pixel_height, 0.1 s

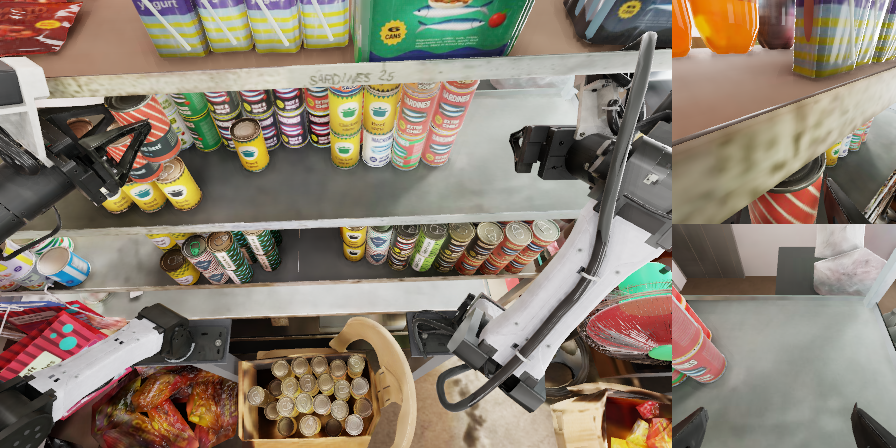R 299 410 365, -4 55 83, 100 3 3, 92. L -252 307 310, 59 5 80, 80 -2 -59, 51. Camera 839, -2 88 48, 100 2 0

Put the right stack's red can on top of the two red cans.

L112119546505501499489
